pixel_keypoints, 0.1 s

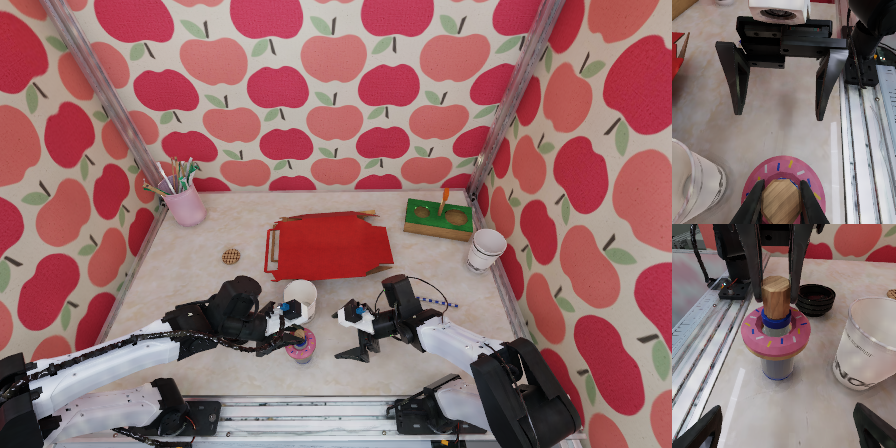R 5 268 772, -91 31 26, -8 -77 64, 91. L -85 252 728, 80 32 51, 11 75 -65, 23. Camera 861, -2 -65 -76

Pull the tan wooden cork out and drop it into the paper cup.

R550650498505706491500633498 L419652510468677508468654502
